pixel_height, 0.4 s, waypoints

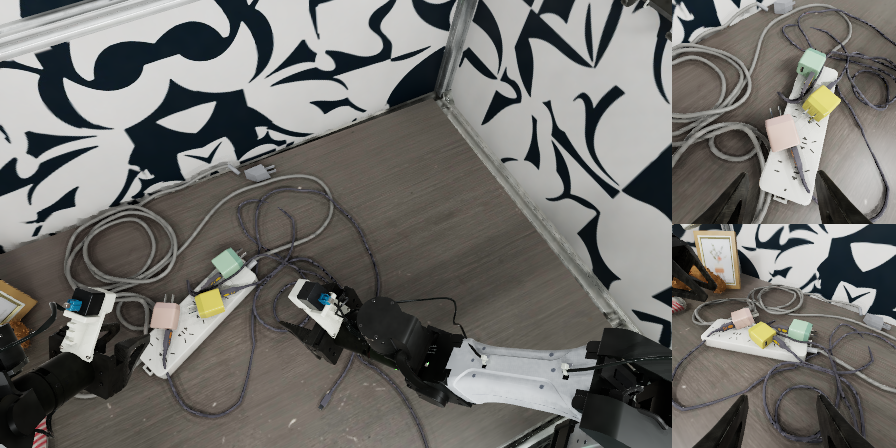R -70 658 203, -85 33 42, 44 0 90, 56. L -328 659 162, 31 69 66, 93 -8 -36, 56. Camera 776, -1 88 47, 100 1 0

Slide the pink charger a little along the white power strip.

R296309119500500500501 L124342137520517495501
